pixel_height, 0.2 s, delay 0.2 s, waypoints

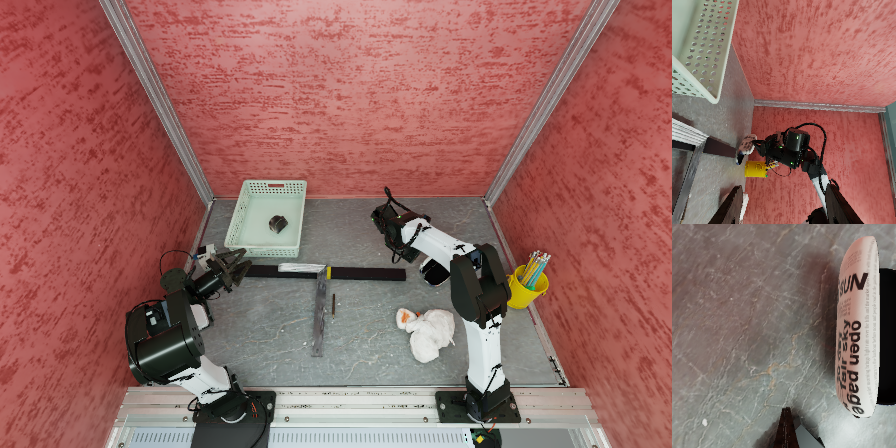R 237 809 548, 42 84 35, 68 -4 -73, 0. L -258 710 454, 72 0 70, -1 -100 1, 54. Camera 899, 0 78 63, 100 0 0

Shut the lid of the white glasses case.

R420243073510507496500 L245259188501501501501
